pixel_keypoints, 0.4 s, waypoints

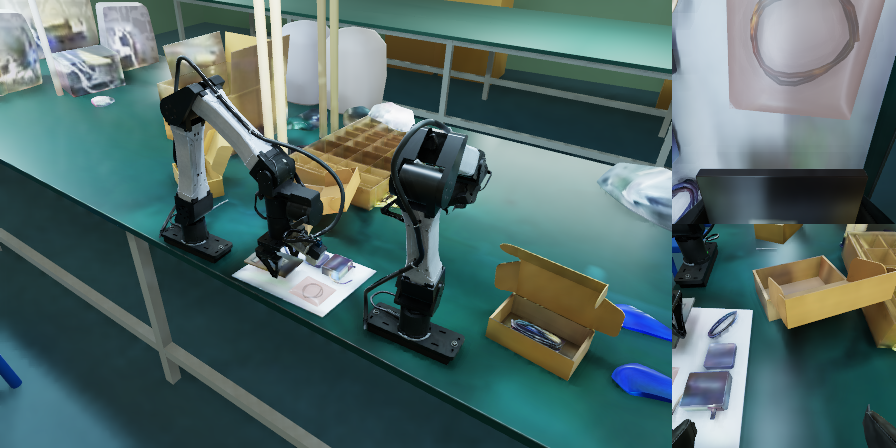R 139 -53 1194, -75 9 66, 56 -45 70, 91. L -121 93 1199, 3 84 55, -52 48 -71, 74. Camera 785, 0 -84 -55

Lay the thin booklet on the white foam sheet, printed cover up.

R604457500546483498571451502 L443508506434585509456555504
